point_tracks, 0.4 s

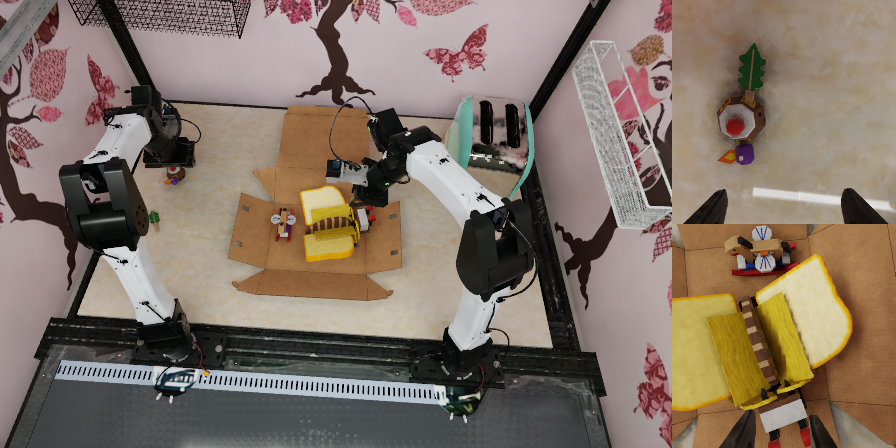R 42 -60 913, -49 36 79, 7 -89 45, 33. L -405 -158 1021, -1 20 98, 100 -1 1, 69. Camera 915, 2 -50 -87
0: (385.1, 173.8, 0.819)
1: (353.9, 207.9, 0.901)
2: (354.9, 188.2, 0.925)
10: (159.5, 144.7, 0.904)
11: (196.7, 162.7, 1.022)
12: (162.0, 163.1, 1.021)

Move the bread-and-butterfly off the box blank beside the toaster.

0: (378.3, 173.9, 0.837)
1: (350.6, 213.8, 0.908)
2: (346.3, 195.4, 0.933)
10: (149.0, 139.4, 0.925)
11: (184.5, 158.1, 1.045)
12: (149.5, 163.1, 1.036)
